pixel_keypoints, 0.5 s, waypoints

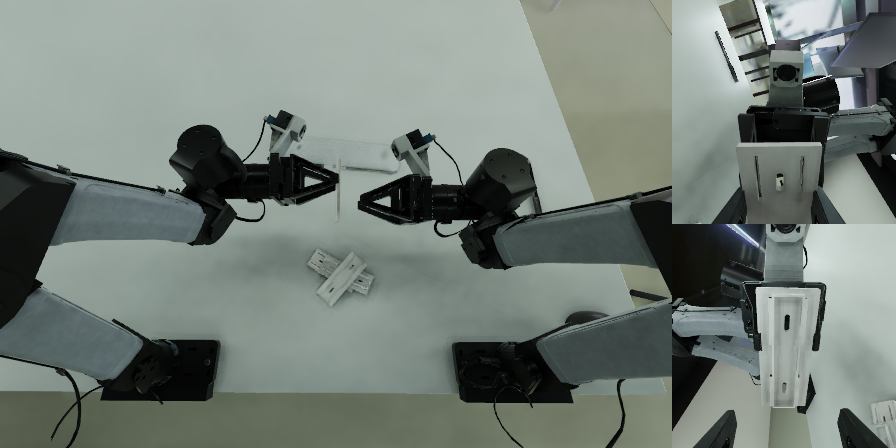R 49 -34 442, -100 0 2, 2 7 100, 66. L -8 -68 445, 100 0 1, 1 -8 -100, 40. Camera 564, 0 -36 -93

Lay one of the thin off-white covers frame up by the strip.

R605467495533461485528473498 L421435492495431502495441477
